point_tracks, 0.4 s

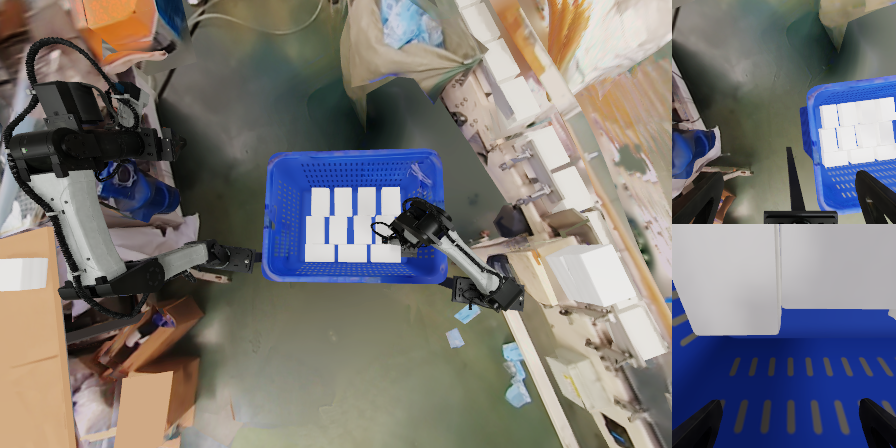R 320 80 1214, 16 13 98, 1 -99 13, 94. L -408 -197 636, 13 -35 93, 99 12 -10, 94. Camera 1757, -6 -12 -99
0: (410.2, 239.8, 1.097)
1: (407.5, 254.4, 1.207)
2: (406.8, 229.1, 1.221)
10: (118.0, 144.3, 0.524)
11: (185.4, 142.5, 0.630)
12: (140.6, 138.4, 0.641)

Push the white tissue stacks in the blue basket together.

0: (410.4, 239.6, 1.108)
1: (408.2, 253.9, 1.218)
2: (407.7, 228.8, 1.232)
